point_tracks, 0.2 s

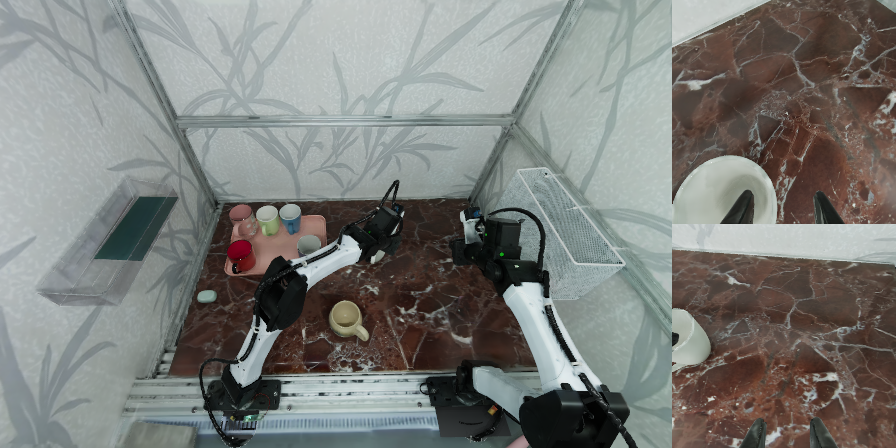R 349 57 793, -8 -18 98, 99 -9 7, 23. L 180 43 915, 46 -4 89, 81 44 -40, 33. Camera 889, 0 -64 -77
0: (482.2, 255.9, 0.676)
1: (449.9, 244.5, 0.792)
2: (464.2, 243.2, 0.795)
10: (378.8, 240.1, 0.808)
11: (397.4, 240.6, 0.904)
12: (383.2, 233.4, 0.925)

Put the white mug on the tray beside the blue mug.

0: (482.2, 256.0, 0.676)
1: (449.7, 244.6, 0.792)
2: (464.3, 243.2, 0.795)
10: (378.2, 240.2, 0.809)
11: (396.5, 241.4, 0.905)
12: (382.1, 234.1, 0.927)
